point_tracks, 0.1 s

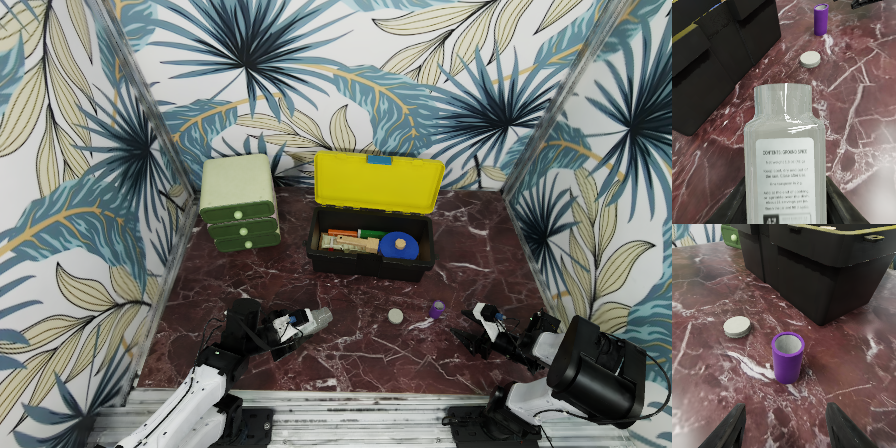R 333 262 880, -72 -26 64, 64 -61 47, 57. L -81 257 822, 72 -1 69, 40 82 -41, 45. Camera 904, 1 -61 -79
0: (509.2, 344.9, 0.803)
1: (454.6, 333.8, 0.862)
2: (468.0, 312.0, 0.898)
10: (260.9, 339.5, 0.739)
11: (308.3, 340.2, 0.809)
12: (298.9, 315.2, 0.835)

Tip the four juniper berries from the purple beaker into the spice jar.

0: (503.8, 341.6, 0.812)
1: (450.3, 330.8, 0.871)
2: (463.5, 309.7, 0.907)
10: (260.9, 339.5, 0.739)
11: (305.0, 331.3, 0.818)
12: (302.1, 323.7, 0.826)
